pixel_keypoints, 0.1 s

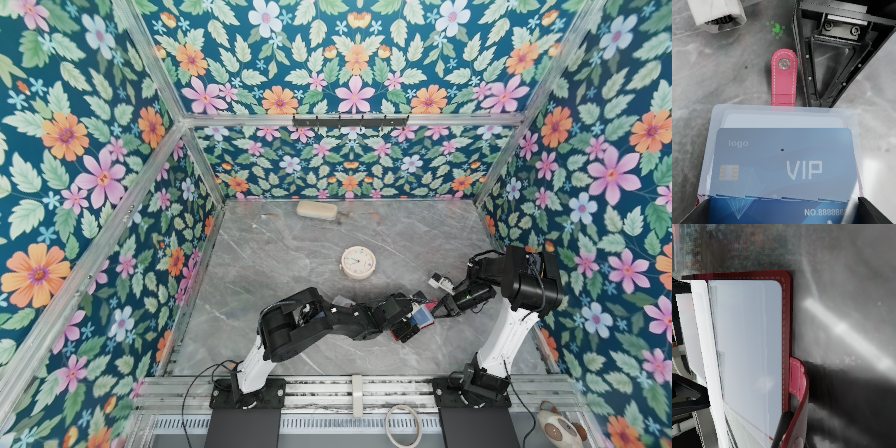R 325 302 908, -77 54 34, 55 29 79, 0. L 233 295 881, 67 15 73, 46 69 -56, 84. Camera 911, 0 -62 -78

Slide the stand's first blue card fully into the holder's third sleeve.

R632606496596632487599632500 L548648519578658520562624507
